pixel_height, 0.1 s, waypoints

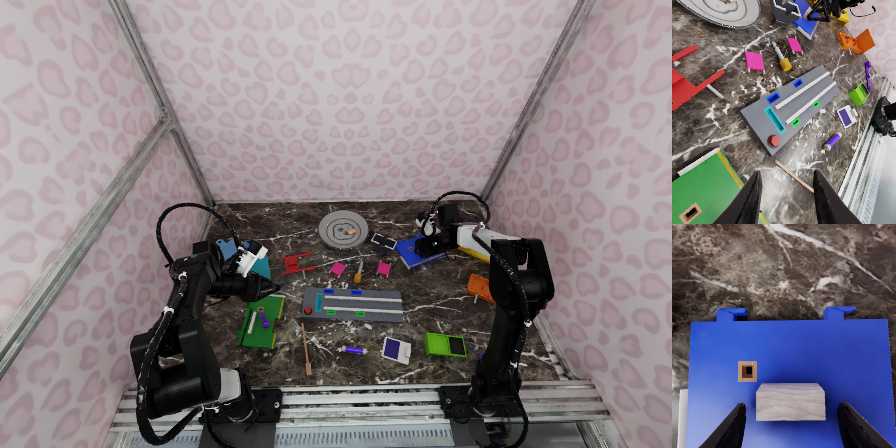R 315 840 616, -17 89 43, 92 -1 38, 61. L -176 706 391, 77 57 26, 61 -55 -57, 39. Camera 874, 0 75 66, 100 0 0

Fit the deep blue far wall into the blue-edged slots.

R424248032501500500499 L272286168499501500501
